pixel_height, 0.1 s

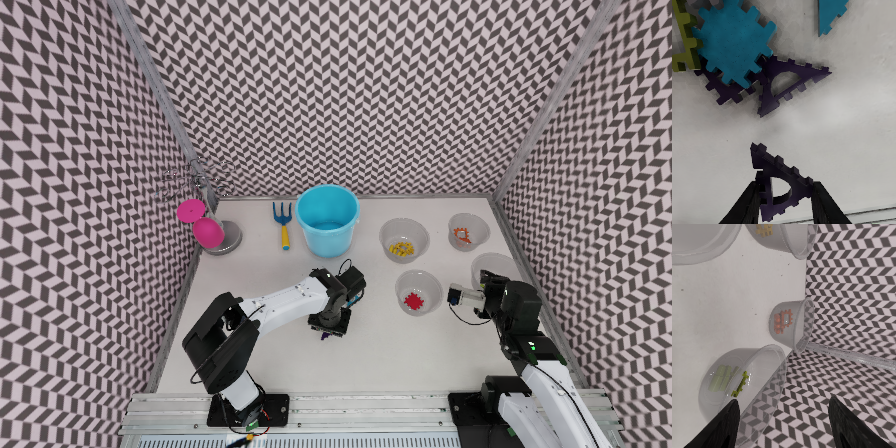R 392 736 381, 7 48 87, 2 -87 48, 64. L -25 828 289, 0 100 -1, 96 0 -27, 37. Camera 892, -1 78 63, 100 1 0

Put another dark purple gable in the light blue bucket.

R483283159501501500501 L329324075503503501480
